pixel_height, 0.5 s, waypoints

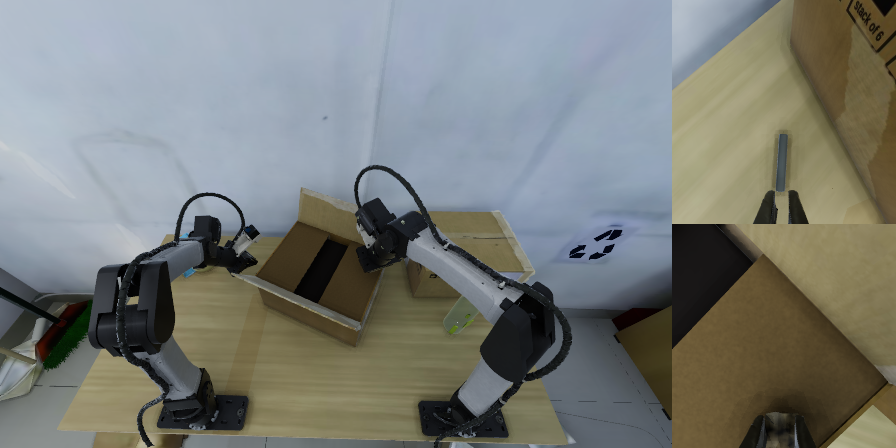R 110 628 434, -12 93 34, 94 -1 35, 19. L -246 730 505, 50 76 41, 66 -3 -75, 10. Camera 810, 2 74 68, 100 -2 0

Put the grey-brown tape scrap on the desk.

R390280165510499505481 L234275128491492485490
